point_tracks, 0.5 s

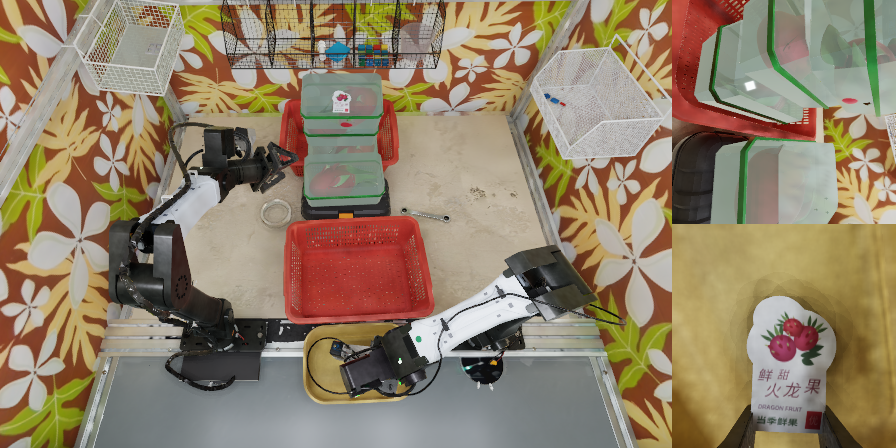R 90 321 794, -10 43 90, 28 -85 44, 38. L -122 -143 885, 74 -20 64, 51 -44 -74, 76. Camera 887, -1 -49 -87
0: (389.1, 363.4, 0.686)
1: (373.3, 381.0, 0.781)
2: (379.3, 354.3, 0.807)
10: (243.1, 171.6, 0.808)
11: (295.2, 155.4, 0.849)
12: (279.3, 177.0, 0.920)

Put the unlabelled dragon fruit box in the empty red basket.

0: (386.7, 362.8, 0.678)
1: (367.6, 385.4, 0.767)
2: (375.9, 351.0, 0.802)
10: (252.3, 166.8, 0.790)
11: (304.0, 155.2, 0.851)
12: (278.1, 175.9, 0.916)
